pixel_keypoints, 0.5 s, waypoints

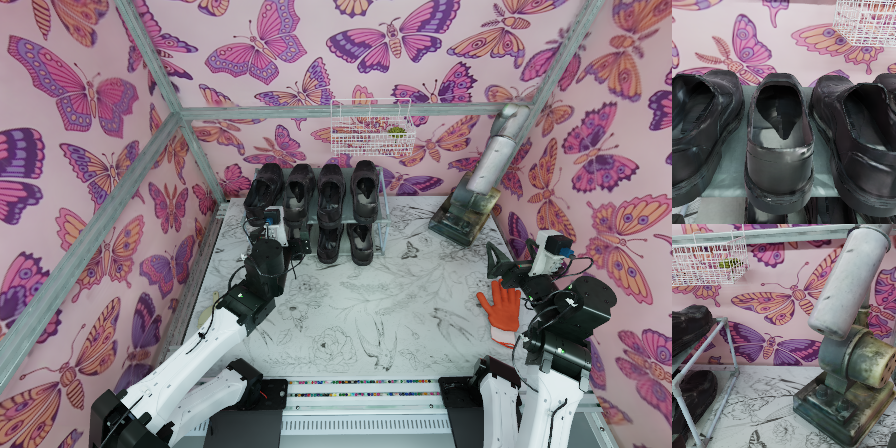R 393 48 626, -11 -74 67, 99 -7 8, 92. L -128 5 712, 4 -68 73, 100 -1 -7, 92. Camera 868, -1 -64 -77

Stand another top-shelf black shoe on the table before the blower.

R705603501649535501697528502 L442562525473513535428512528
